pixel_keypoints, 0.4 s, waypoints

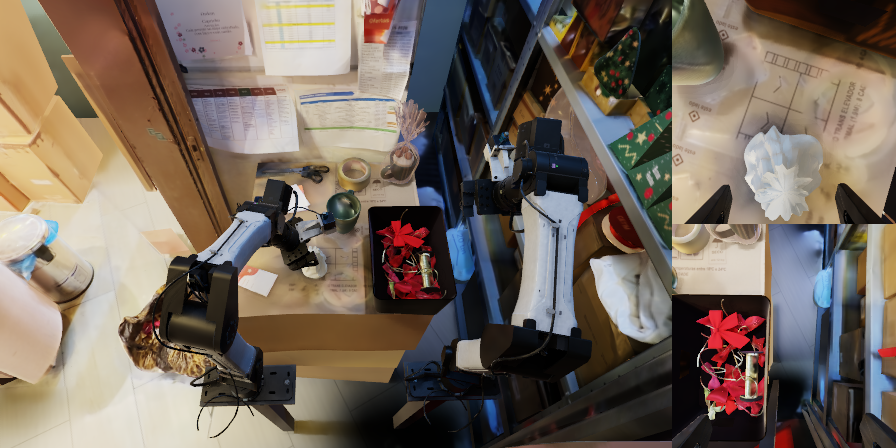R 307 -42 763, 0 11 99, 100 -3 1, 95. L -65 68 942, 45 34 82, 32 80 -51, 69. Camera 921, 0 -55 -83

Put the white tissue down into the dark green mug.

R678453500 L449522524481564522472525518
